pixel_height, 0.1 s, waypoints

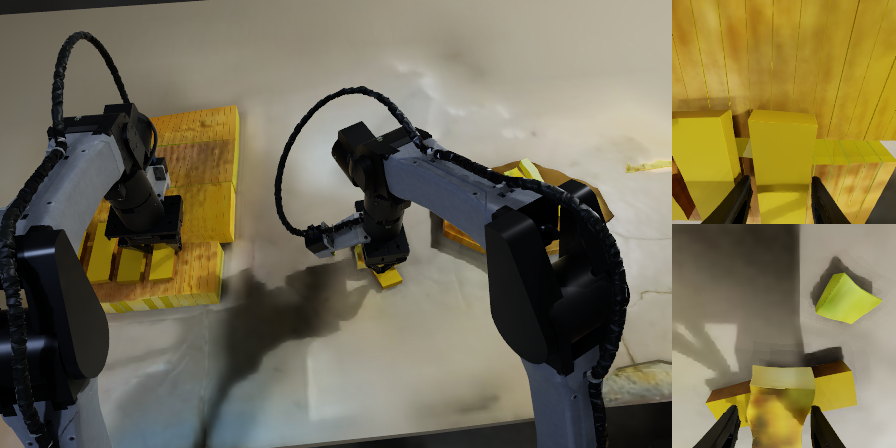R 68 677 371, 1 100 0, -16 0 99, 51. L -274 649 371, 0 100 0, 100 0 8, 44. Camera 707, 0 84 54, 100 0 0

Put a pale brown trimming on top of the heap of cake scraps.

R377253030501502500501 L163246058501500500499
